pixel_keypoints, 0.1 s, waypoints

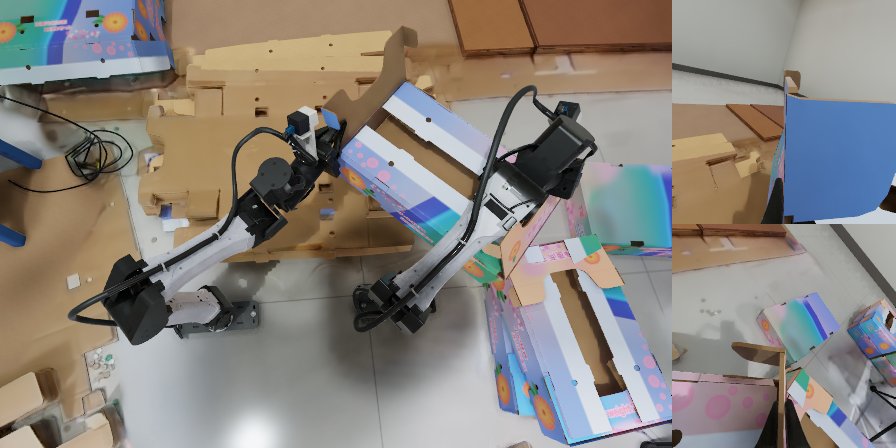R 410 -103 692, 72 -20 66, 68 35 -64, 3. L 8 -193 743, 60 -79 15, 74 47 -47, 3. Camera 1017, 3 -36 -93

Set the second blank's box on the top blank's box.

R714451485734437483744441487 L488432506528366512522362508
